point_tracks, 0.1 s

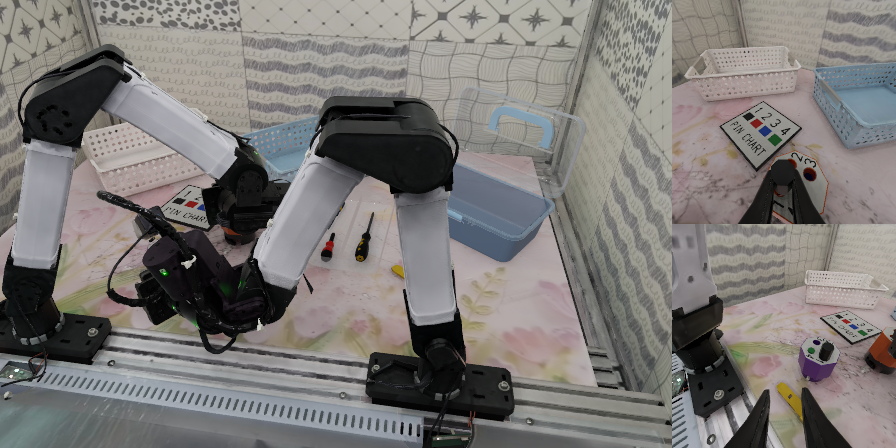R -265 70 771, -65 -19 74, 73 -42 53, 28. L -199 -59 964, -33 -26 91, 94 -22 27, 16. Camera 638, 0 -81 -59
0: (192.2, 295.1, 0.682)
1: (141.0, 279.1, 0.759)
2: (170.8, 264.0, 0.784)
10: (238.3, 206.8, 0.855)
11: (237.6, 189.9, 0.969)
12: (218.4, 193.8, 0.959)

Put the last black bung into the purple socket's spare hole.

0: (192.0, 295.2, 0.682)
1: (140.9, 279.1, 0.758)
2: (171.0, 263.9, 0.784)
10: (239.6, 214.2, 0.865)
11: (234.1, 197.4, 0.977)
12: (223.2, 199.6, 0.971)
